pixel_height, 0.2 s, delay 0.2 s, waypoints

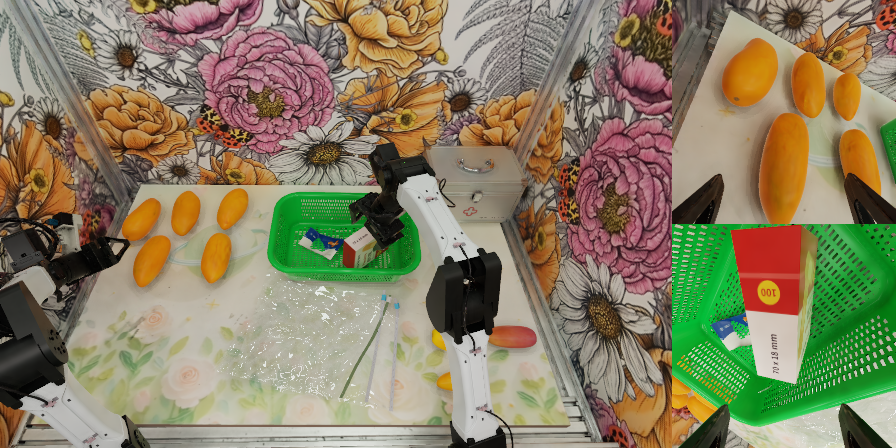R 77 715 588, -30 94 16, 60 32 -74, 80. L -526 756 566, 26 53 81, 87 -49 4, 89. Camera 878, 1 76 65, 100 -1 0

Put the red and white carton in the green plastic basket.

done
